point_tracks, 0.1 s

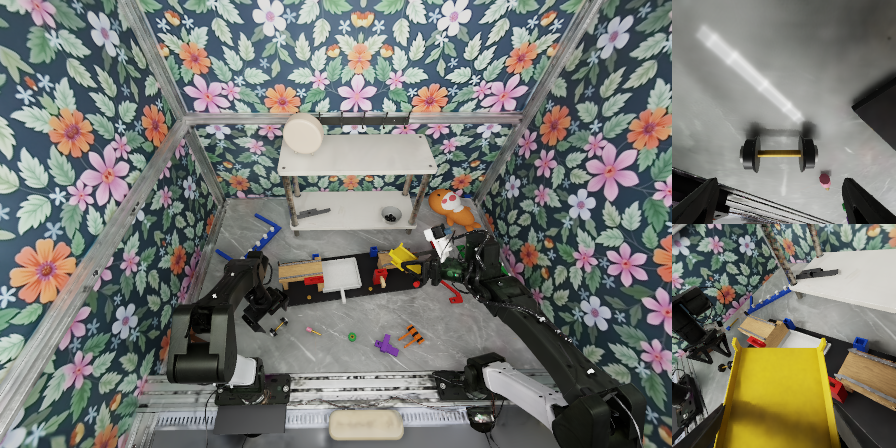R 209 104 764, -80 -11 59, 60 -23 76, 68. L -194 294 851, 21 73 65, 65 -60 46, 86. Camera 908, 0 -63 -78
0: (456.3, 270.5, 0.693)
1: (404.3, 267.0, 0.731)
2: (416.7, 256.4, 0.798)
10: (258.3, 297.3, 0.773)
11: (285.9, 306.0, 0.876)
12: (260.2, 332.0, 0.827)

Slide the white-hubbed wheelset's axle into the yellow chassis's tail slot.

0: (449.3, 272.6, 0.688)
1: (398.3, 268.2, 0.713)
2: (405.6, 257.5, 0.772)
10: (258.3, 297.2, 0.773)
11: (286.1, 305.7, 0.876)
12: (260.0, 332.1, 0.826)
